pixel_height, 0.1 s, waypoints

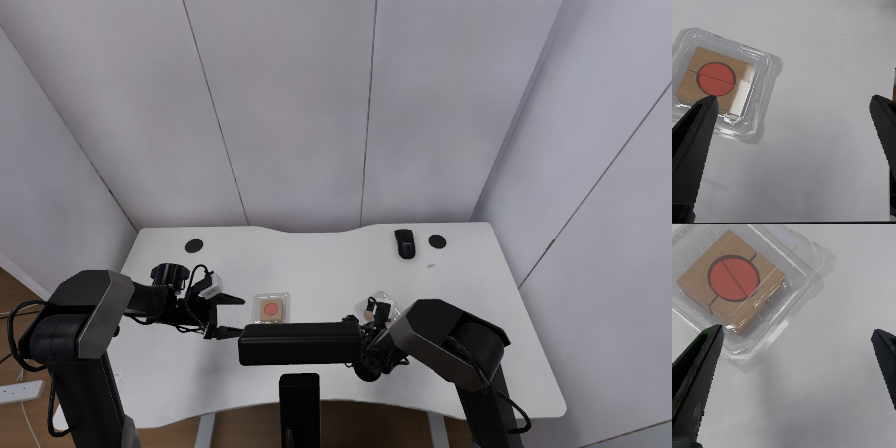R 132 808 359, 37 64 68, 92 -19 -33, 87. L -227 758 369, 85 50 16, 31 -23 -92, 88. Camera 891, 0 75 66, 100 0 0

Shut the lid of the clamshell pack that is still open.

R392333067499500500501 L241317133501500499501
